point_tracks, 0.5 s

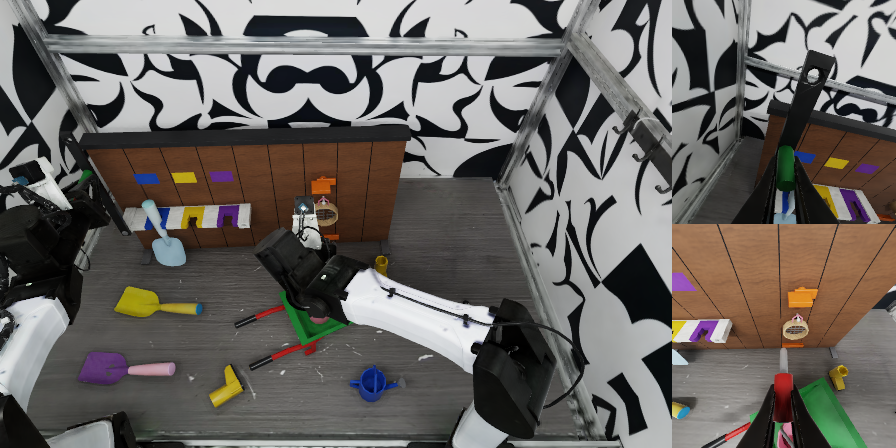R -54 35 783, -4 -35 94, 100 -2 4, 16. L -453 -75 745, -6 -77 63, 97 -20 -16, 18. Camera 870, 2 -63 -78
0: (306.3, 271.0, 0.671)
1: (298.3, 242.7, 0.783)
2: (317.2, 242.2, 0.784)
10: (64.3, 234.4, 0.669)
11: (97.3, 180.5, 0.742)
12: (79.1, 185.0, 0.748)

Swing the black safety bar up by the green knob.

0: (306.3, 271.0, 0.671)
1: (302.0, 242.6, 0.783)
2: (313.5, 242.3, 0.784)
10: (54.5, 233.8, 0.667)
11: (87.0, 179.1, 0.739)
12: (70.2, 184.6, 0.746)
